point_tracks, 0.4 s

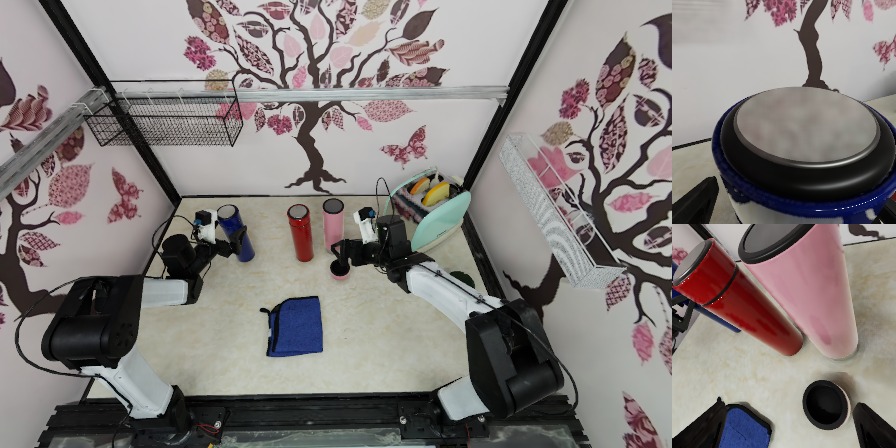R 30 65 778, -64 -9 76, 76 -4 64, 90. L -320 4 830, 36 -65 66, 93 29 -23, 90. Camera 798, 0 -64 -77
0: (378.8, 254.3, 0.687)
1: (331.4, 248.9, 0.743)
2: (360.3, 245.4, 0.814)
10: (202.9, 254.3, 0.750)
11: (245.7, 230.8, 0.818)
12: (215.0, 220.3, 0.842)

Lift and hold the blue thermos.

0: (389.6, 225.4, 0.606)
1: (334.6, 209.9, 0.643)
2: (352.4, 242.7, 0.704)
10: (205.6, 254.9, 0.757)
11: (242.1, 229.8, 0.830)
12: (223.2, 223.5, 0.846)
